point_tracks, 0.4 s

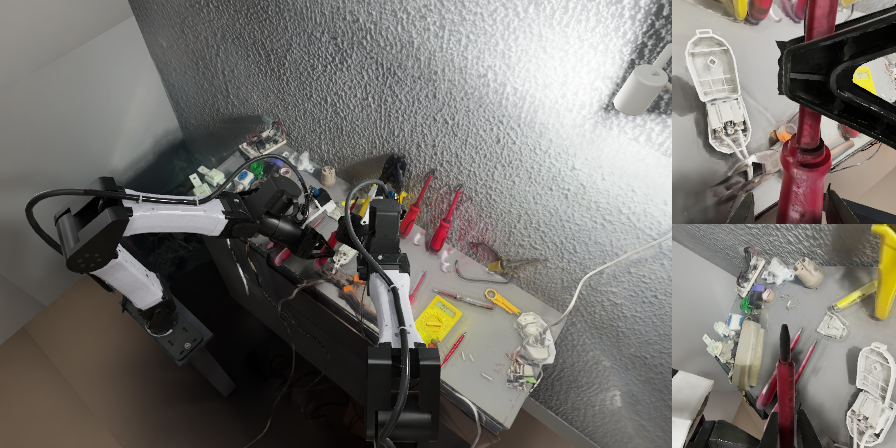R 19 -5 990, -39 -35 85, 76 39 52, 9. L -24 56 1001, 75 38 54, 45 31 -84, 39. Camera 986, 0 -54 -84
0: (369.6, 242.6, 0.888)
1: (339.6, 218.9, 0.983)
2: (349.5, 224.2, 0.998)
10: (281.2, 229.0, 0.936)
11: (331.0, 254.0, 0.976)
12: (319.7, 244.5, 1.026)

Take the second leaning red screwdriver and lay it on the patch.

0: (369.6, 242.6, 0.888)
1: (341.2, 219.8, 0.985)
2: (348.0, 223.4, 0.995)
10: (281.4, 229.4, 0.936)
11: (331.0, 254.3, 0.977)
12: (320.0, 245.1, 1.025)
